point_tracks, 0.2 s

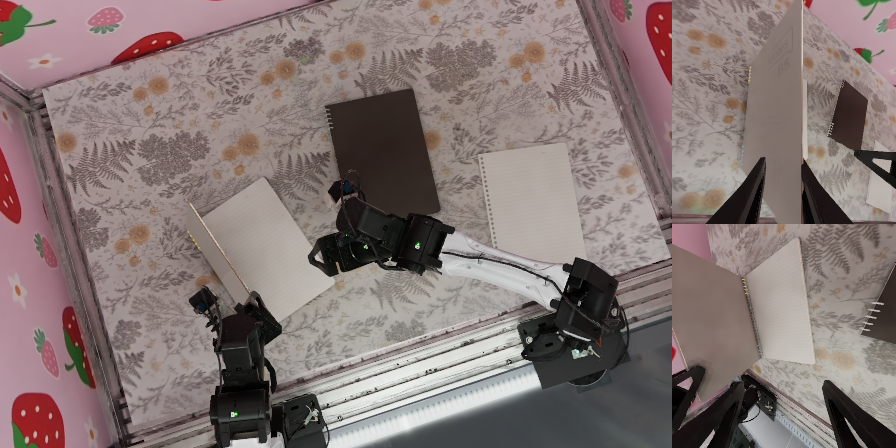R -6 50 1279, -59 16 79, 75 -24 61, 82. L -152 139 1246, -7 -55 83, 75 -58 -32, 35. Camera 1422, 0 -11 -99
0: (375.3, 242.3, 1.184)
1: (310.2, 259.6, 1.248)
2: (353.6, 244.6, 1.310)
10: (246.1, 353.0, 1.146)
11: (259.5, 295.7, 1.237)
12: (237.2, 312.9, 1.254)

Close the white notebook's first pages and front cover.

0: (351.7, 241.3, 1.182)
1: (284.5, 262.0, 1.233)
2: (324.9, 246.3, 1.303)
10: (244.4, 353.8, 1.149)
11: (261.2, 294.5, 1.235)
12: (239.2, 310.7, 1.256)
